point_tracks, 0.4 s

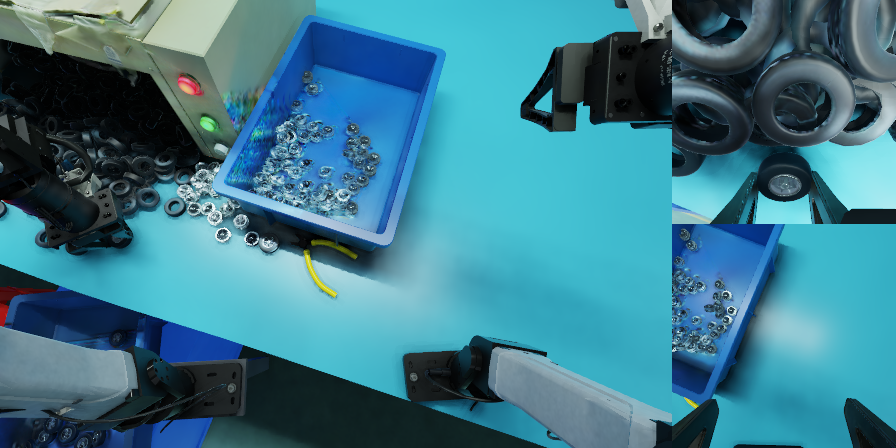R 249 -122 319, -7 -11 99, 100 -4 6, 92. L -397 24 553, 0 41 91, 88 -43 20, 37. Camera 554, 3 -36 -93
0: (726.1, 59.1, 0.200)
1: (521.9, 108.4, 0.316)
2: (623.3, 106.5, 0.323)
10: (63.4, 206.7, 0.444)
11: (133.3, 230.4, 0.559)
12: (100.9, 244.4, 0.547)

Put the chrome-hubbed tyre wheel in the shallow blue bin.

0: (726.4, 58.9, 0.200)
1: (522.0, 108.1, 0.316)
2: (623.5, 106.3, 0.323)
10: (-15.5, 223.3, 0.371)
11: (78.9, 244.3, 0.487)
12: (47.9, 259.4, 0.477)
